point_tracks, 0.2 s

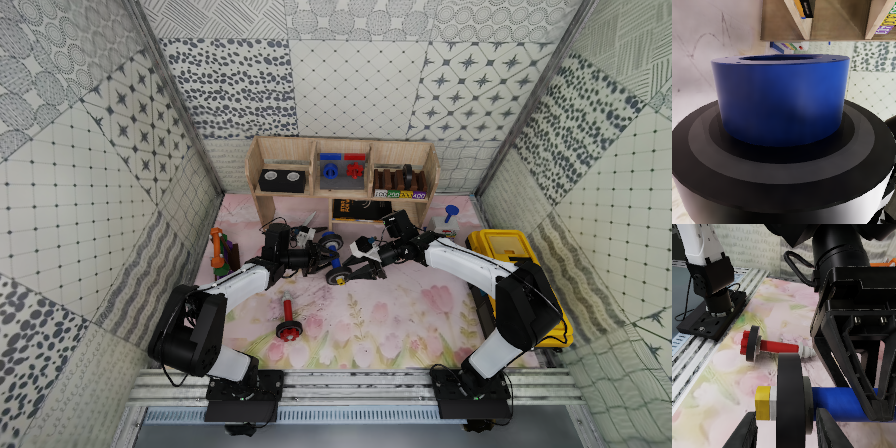R 38 130 767, -90 41 16, -24 -76 60, 39. L -8 102 820, 92 2 40, 32 -65 -69, 24. Camera 881, 1 -62 -78
0: (389.4, 253.5, 0.747)
1: (352.5, 279.5, 0.749)
2: (346.9, 261.5, 0.784)
10: (294.4, 259.1, 0.772)
11: (335.7, 253.6, 0.805)
12: (331.2, 261.8, 0.835)

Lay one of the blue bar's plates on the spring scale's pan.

0: (389.1, 253.3, 0.750)
1: (352.3, 279.1, 0.752)
2: (346.8, 261.3, 0.787)
10: (294.3, 259.0, 0.771)
11: (334.4, 255.9, 0.813)
12: (332.3, 259.6, 0.827)
